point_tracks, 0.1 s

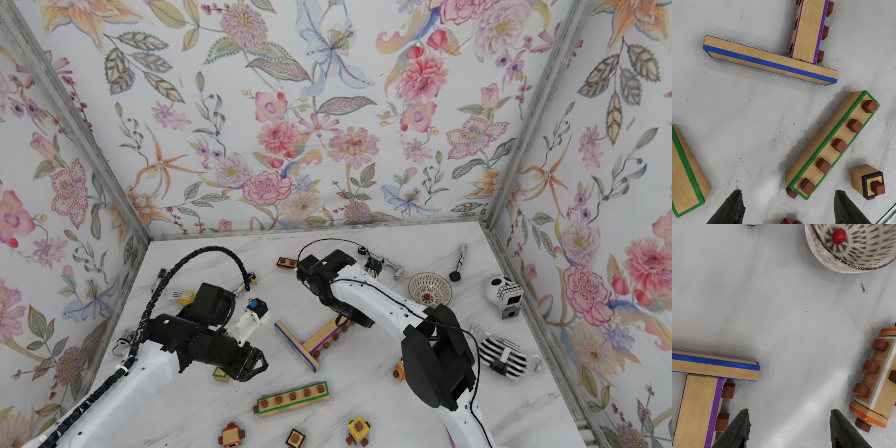R 79 215 850, 47 41 78, 77 25 -59, 49. L -175 289 746, 39 47 79, 80 25 -55, 57. Camera 866, -2 -70 -72
0: (346.5, 300.8, 0.756)
1: (356.9, 307.0, 0.871)
2: (380.5, 318.6, 0.830)
10: (216.4, 348.8, 0.652)
11: (266.3, 368.4, 0.725)
12: (242.1, 351.7, 0.768)

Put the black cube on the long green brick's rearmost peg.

0: (348.0, 297.6, 0.748)
1: (355.9, 305.0, 0.863)
2: (379.9, 316.2, 0.825)
10: (233.3, 360.8, 0.644)
11: (276.6, 385.9, 0.715)
12: (248.8, 370.4, 0.753)
